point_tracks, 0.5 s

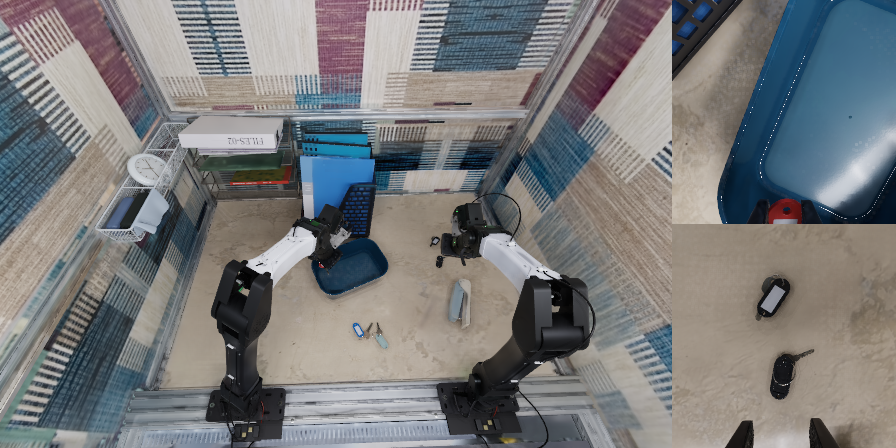R 373 82 932, 4 20 98, 99 12 -6, 34. L -24 111 924, 15 37 92, 73 59 -35, 20. Camera 892, -1 -62 -78
0: (464.0, 244.0, 0.814)
1: (440.8, 247.8, 0.933)
2: (457.6, 249.9, 0.930)
10: (321.5, 247.3, 0.814)
11: (333.2, 261.8, 0.917)
12: (324.3, 254.1, 0.931)

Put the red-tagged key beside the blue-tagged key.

0: (464.0, 244.0, 0.814)
1: (440.7, 247.8, 0.933)
2: (457.6, 249.9, 0.930)
10: (320.8, 243.4, 0.793)
11: (332.3, 254.4, 0.901)
12: (327.8, 250.5, 0.908)
